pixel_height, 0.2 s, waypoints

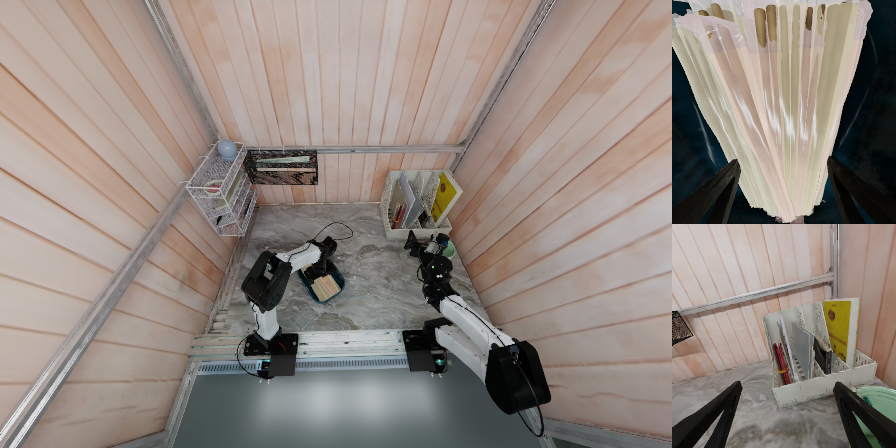R 351 635 450, 9 -5 100, 97 22 -7, 91. L -64 863 369, 1 100 -1, 86 0 52, 84. Camera 886, 1 78 62, 100 -1 0

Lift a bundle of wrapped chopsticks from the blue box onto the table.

R422235251 L320279010501499502501
